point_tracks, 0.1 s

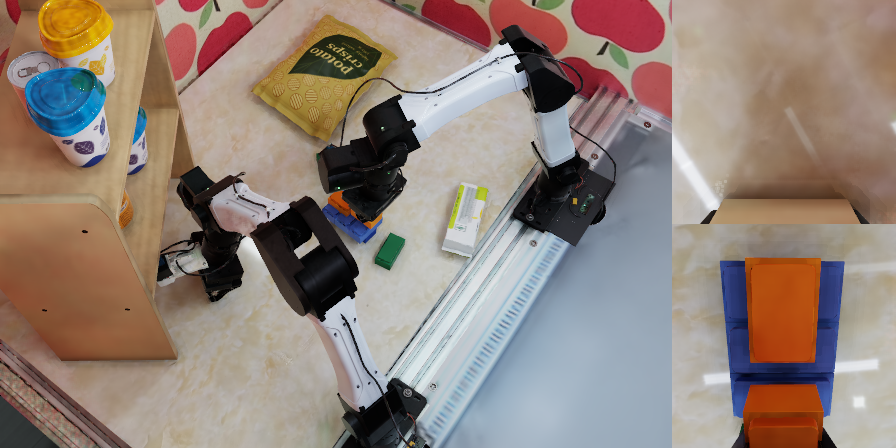R 58 -23 1299, -10 45 89, 67 -63 39, 31. L -227 104 1293, -28 62 73, -39 -77 50, 63. Camera 1170, 1 -53 -85
0: (377.7, 177.5, 1.192)
1: (358.7, 220.0, 1.289)
2: (377.0, 202.4, 1.309)
10: (220.5, 241.6, 1.205)
11: (202.7, 263.2, 1.314)
12: (216.9, 300.7, 1.272)

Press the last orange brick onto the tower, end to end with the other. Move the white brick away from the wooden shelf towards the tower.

0: (376.4, 181.6, 1.206)
1: (359.7, 221.1, 1.305)
2: (373.6, 208.0, 1.320)
10: (220.5, 241.6, 1.205)
11: (203.7, 265.8, 1.311)
12: (215.9, 298.0, 1.275)
